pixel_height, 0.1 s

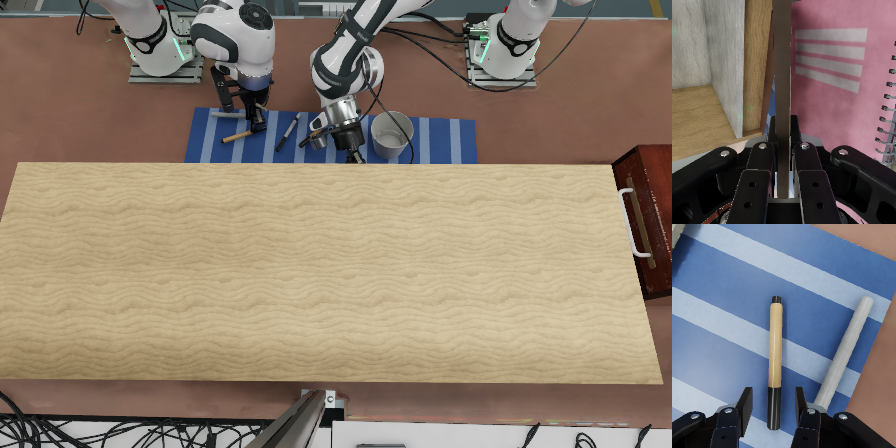R -244 982 641, -23 97 -9, -36 0 93, 40. L 63 942 410, 26 50 -83, -15 87 48, 10. Camera 1034, -1 95 32, 100 1 0

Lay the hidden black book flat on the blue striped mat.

R252123052500500500501 L364190092500498500490
